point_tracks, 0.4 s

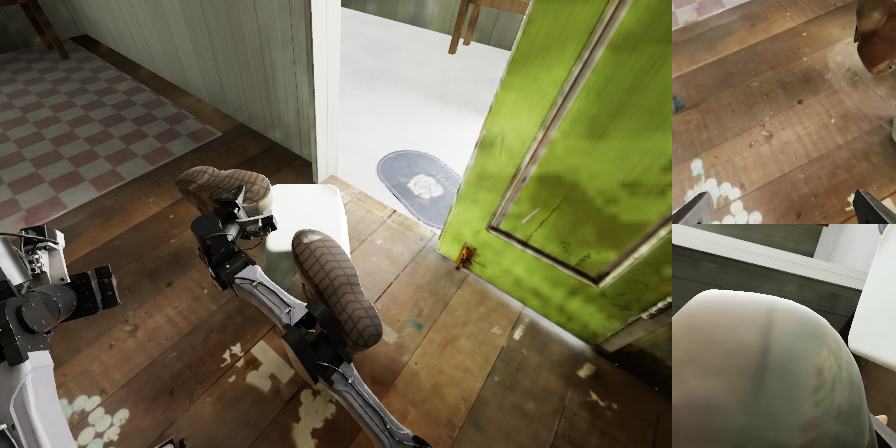R -229 -60 828, 25 -73 63, 21 68 70, 81. L -441 113 549, -33 -3 94, 92 -24 31, 92. Camera 859, 1 -67 -75
0: (226.2, 236.0, 0.752)
1: (239.6, 186.3, 0.792)
2: (255.4, 214.7, 0.863)
10: (42.4, 308.6, 0.435)
11: (116.7, 279.6, 0.566)
12: (40.8, 299.6, 0.531)

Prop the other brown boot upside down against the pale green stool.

0: (227.2, 247.3, 0.784)
1: (244.6, 204.7, 0.837)
2: (253.6, 220.3, 0.879)
10: (42.5, 308.7, 0.435)
11: (116.8, 279.6, 0.566)
12: (40.7, 299.6, 0.531)
